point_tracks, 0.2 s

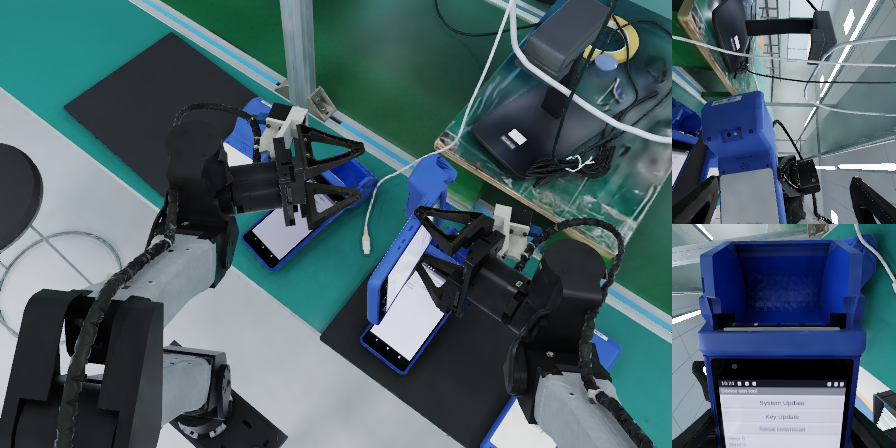R 104 17 697, -72 -51 47, 2 66 75, 81. L 19 -60 687, 98 -15 9, 1 -49 -87, 93. Camera 811, 0 -48 -88
0: (506.4, 294.2, 0.641)
1: (425.7, 209.4, 0.660)
2: (418.1, 263.0, 0.735)
10: (252.0, 188.1, 0.676)
11: (354.0, 144.8, 0.638)
12: (350.8, 199.0, 0.737)

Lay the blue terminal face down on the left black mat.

0: (501.9, 283.2, 0.624)
1: (416.8, 202.4, 0.627)
2: (407.6, 240.9, 0.699)
10: (252.0, 188.2, 0.676)
11: (353.9, 144.9, 0.638)
12: (350.8, 198.9, 0.737)
